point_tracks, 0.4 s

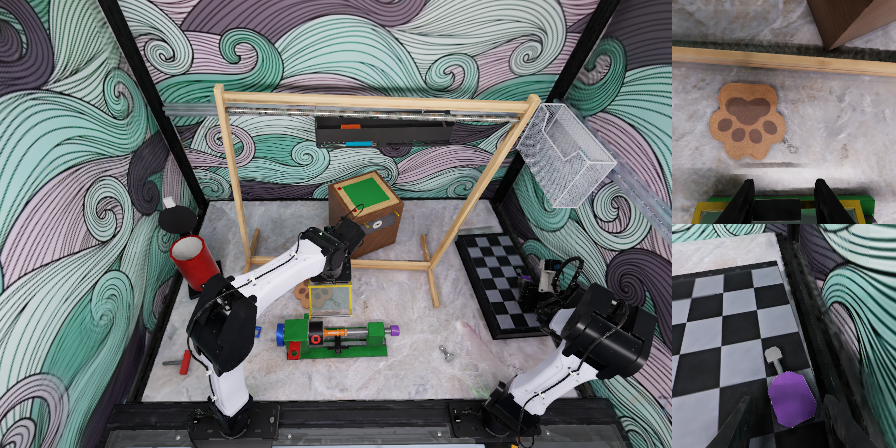R 579 175 941, 11 -35 93, 99 11 -8, 47. L -13 143 868, 0 35 94, 100 -3 1, 42. Camera 888, 0 -65 -76
0: (550.8, 306.4, 0.829)
1: (518.3, 281.2, 0.943)
2: (541.5, 284.0, 0.938)
10: (330.5, 265.9, 0.756)
11: (342.4, 275.5, 0.868)
12: (320.0, 276.2, 0.868)

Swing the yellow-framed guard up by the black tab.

0: (548.7, 301.6, 0.844)
1: (517.6, 277.0, 0.959)
2: (541.3, 280.0, 0.952)
10: (329.1, 263.0, 0.726)
11: (341.5, 273.3, 0.838)
12: (318.3, 273.8, 0.838)
